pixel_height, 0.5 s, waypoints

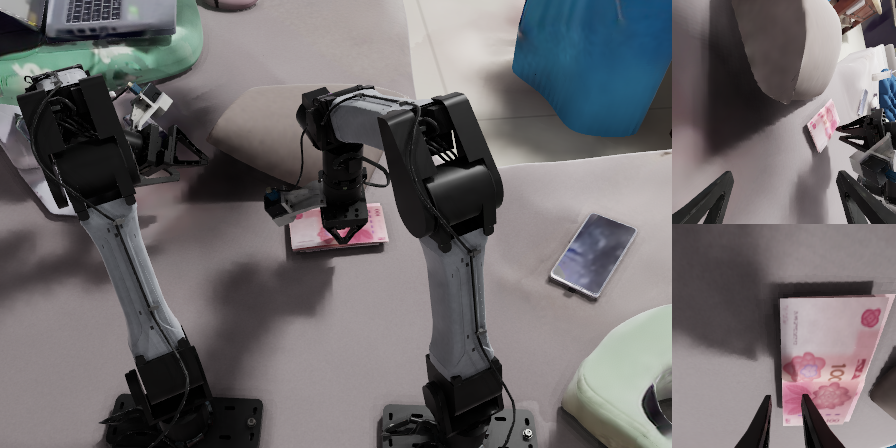R 8 823 683, 0 100 1, -10 -1 100, 28. L -240 768 769, 75 62 24, 66 -69 -31, 89. Camera 871, 0 76 65, 100 0 0

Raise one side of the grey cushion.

R342232065517537523511 L184164092492471473505
